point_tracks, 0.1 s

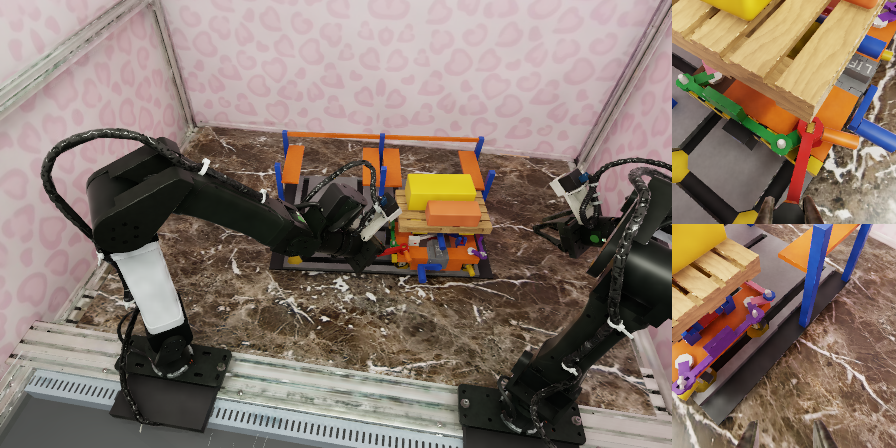R 415 4 822, -50 -9 86, 79 -45 42, 30. L 85 46 842, 65 15 74, 51 64 -57, 17. Camera 746, 0 -67 -74
0: (608.4, 232.0, 0.718)
1: (536.5, 231.6, 0.811)
2: (551.1, 220.3, 0.832)
10: (339.7, 239.5, 0.752)
11: (382.8, 252.6, 0.831)
12: (372.6, 240.5, 0.852)

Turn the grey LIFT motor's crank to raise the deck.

0: (608.3, 232.1, 0.718)
1: (536.3, 231.7, 0.811)
2: (551.2, 220.2, 0.832)
10: (340.3, 243.0, 0.748)
11: (383.5, 255.3, 0.826)
12: (374.5, 244.7, 0.845)
